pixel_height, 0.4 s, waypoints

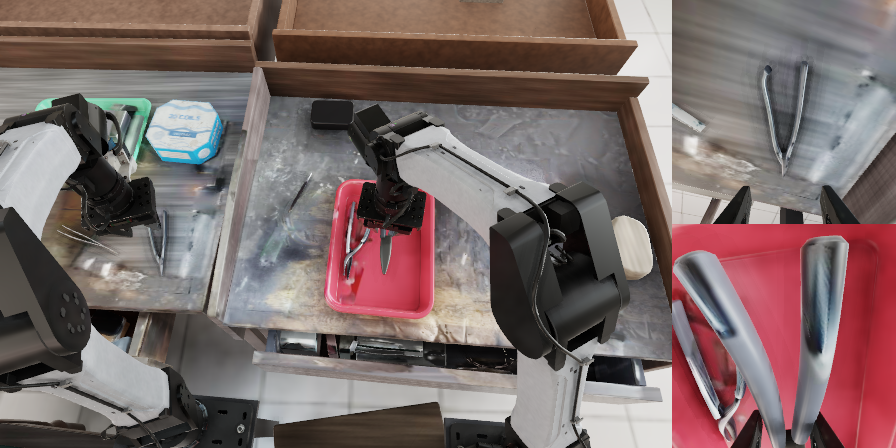R 71 663 320, -1 100 0, 97 1 -22, 31. L -344 622 308, -1 100 -1, 97 1 26, 45. Camera 704, -3 90 45, 100 3 0

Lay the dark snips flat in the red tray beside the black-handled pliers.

R390229044500501500489 L144227078501503499499
